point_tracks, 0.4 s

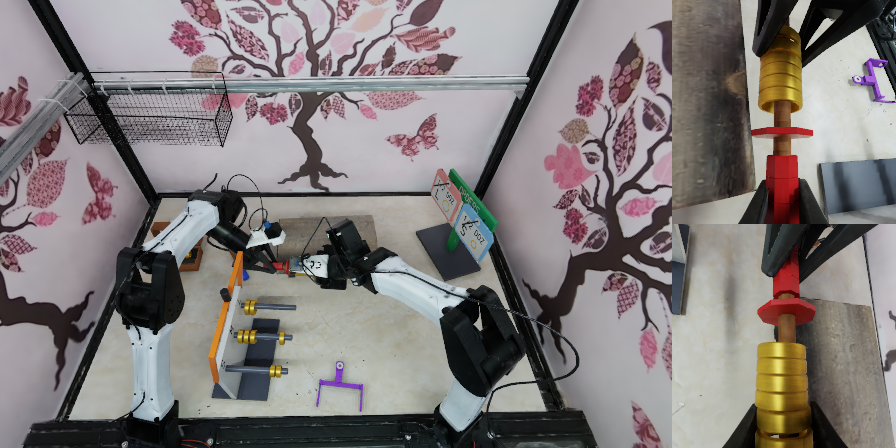R -48 115 883, -55 15 82, 4 -98 21, 36. L -166 109 894, 70 60 38, -10 62 -78, 20. Camera 889, 0 -64 -77
0: (343.8, 266.6, 0.785)
1: (316.5, 279.9, 0.878)
2: (317.7, 258.1, 0.889)
10: (234.4, 238.9, 0.848)
11: (270.1, 271.6, 0.879)
12: (273.9, 260.6, 0.910)

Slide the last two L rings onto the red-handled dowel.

0: (341.7, 266.8, 0.786)
1: (314.6, 279.0, 0.879)
2: (315.6, 259.6, 0.889)
10: (234.4, 238.9, 0.848)
11: (271.0, 268.8, 0.886)
12: (273.0, 263.3, 0.902)
